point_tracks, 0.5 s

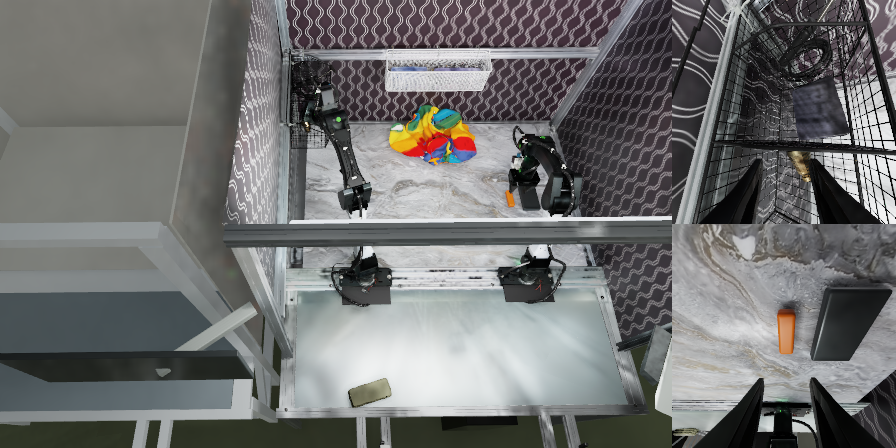R 720 -133 1757, 0 62 79, 100 -1 1, 48. L -96 -395 1595, -45 -27 85, 85 18 50, 47. Camera 1592, 0 -46 -89
0: (528.0, 168.6, 1.663)
1: (509.1, 190.4, 1.757)
2: (526.1, 190.3, 1.757)
10: (323.3, 116.3, 1.492)
11: (317.3, 117.0, 1.611)
12: (301.0, 111.3, 1.578)

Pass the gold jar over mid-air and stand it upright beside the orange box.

0: (528.2, 168.5, 1.661)
1: (509.2, 190.2, 1.755)
2: (526.4, 190.0, 1.756)
10: (318.9, 119.1, 1.535)
11: (314.7, 122.8, 1.657)
12: (298.1, 117.2, 1.626)
